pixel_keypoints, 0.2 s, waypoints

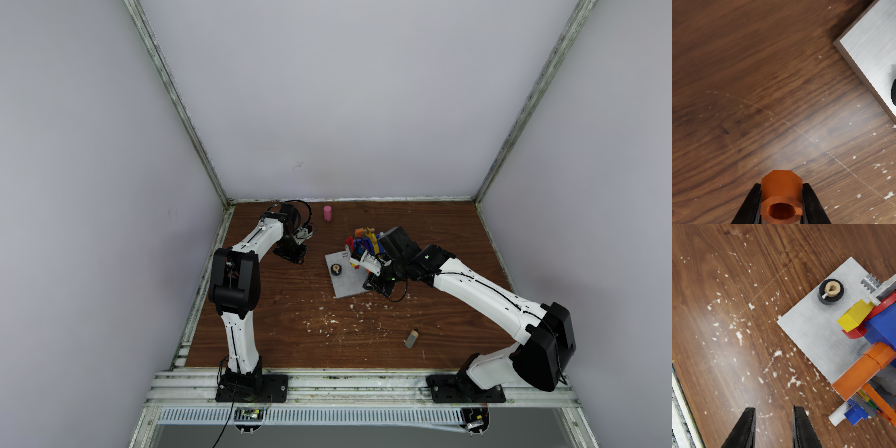R 96 172 793, -49 39 78, 47 -64 61, 26. L -139 133 983, 19 58 79, 85 31 -43, 26. Camera 910, -2 -64 -77

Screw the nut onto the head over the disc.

R559572500530594504534580497 L451527504470550507462549501
